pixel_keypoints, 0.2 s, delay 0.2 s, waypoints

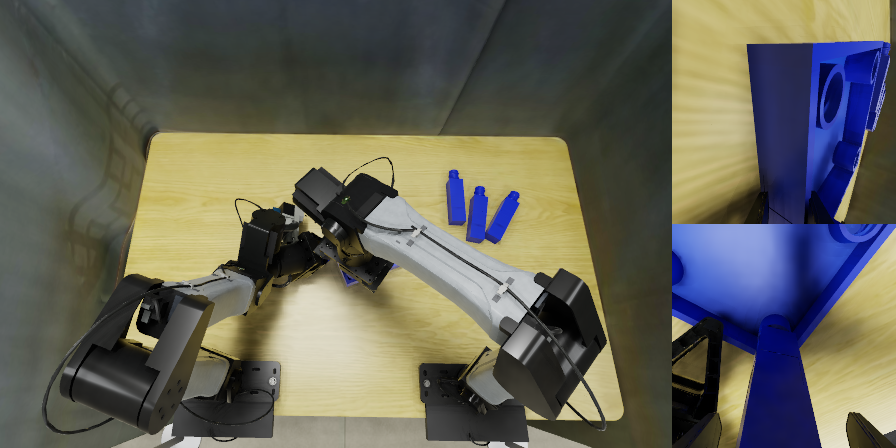R 33 75 684, 3 39 92, 81 53 -25, 74. L -9 55 785, 75 -11 65, 55 -46 -70, 23. Camera 781, 0 -33 -94

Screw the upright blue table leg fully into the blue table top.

R521521483498530486539572493 L447559507498540516489552508
